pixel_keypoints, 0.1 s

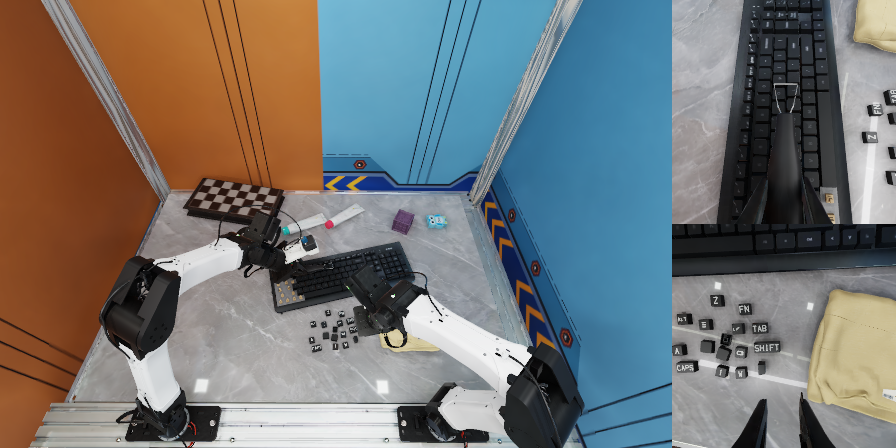R 85 242 810, -8 38 92, 98 -15 15, 24. L -94 128 924, 63 35 69, 24 76 -60, 23. Camera 885, 0 -64 -77

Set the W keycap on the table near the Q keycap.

R554628501537643499551638498 L448553525481572526479564511
